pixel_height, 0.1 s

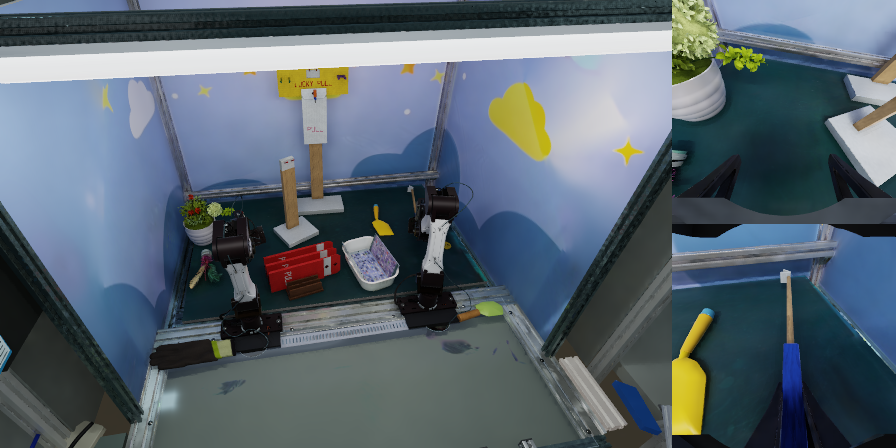R 354 1006 1271, 5 49 87, 100 0 -6, 18. L -354 957 1130, -18 46 87, 96 -11 26, 93. Camera 1051, 0 62 78, 100 0 0

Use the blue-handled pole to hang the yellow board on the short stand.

R416213103504498507482
